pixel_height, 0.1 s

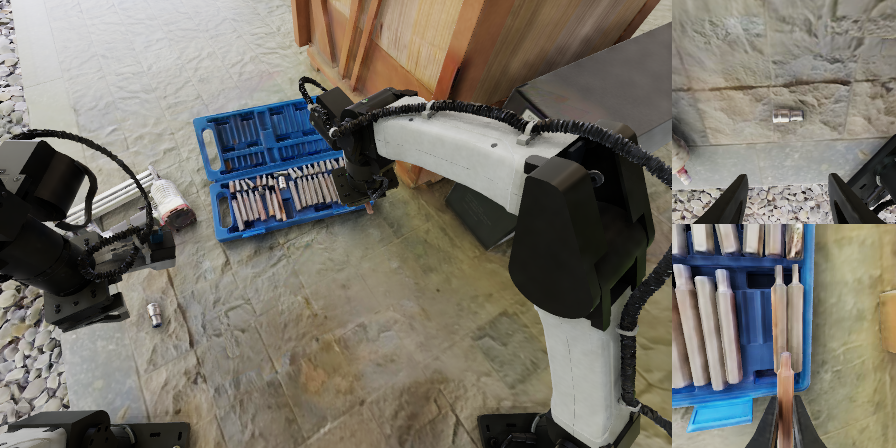R 61 510 362, 10 96 26, 95 -17 26, 11. L -308 448 140, 2 100 0, 46 -1 -89, 58. Camera 561, 1 86 50, 100 -1 0

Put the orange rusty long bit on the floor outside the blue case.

R379200071506498505489 L117296113500500500501
